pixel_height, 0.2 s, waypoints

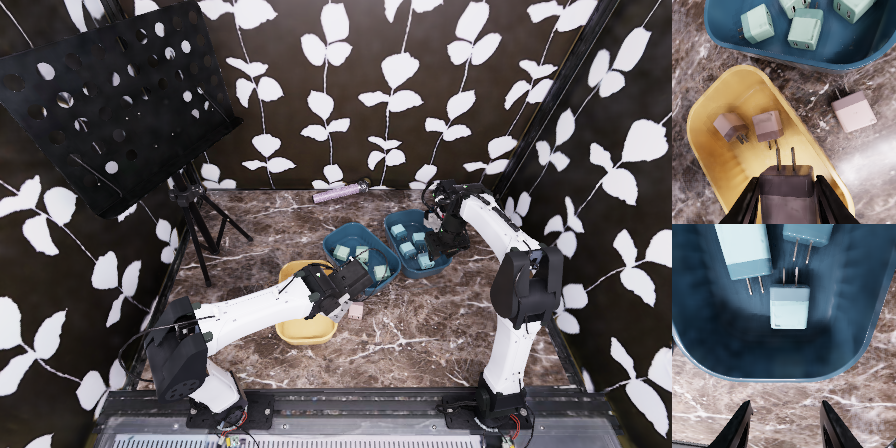R 304 751 502, 0 100 -2, 97 1 24, 50. L -17 740 368, -3 87 49, 79 32 -52, 43. Camera 867, 0 77 64, 100 -1 0

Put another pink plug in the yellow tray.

R441257123500500500500 L307295103501498496457
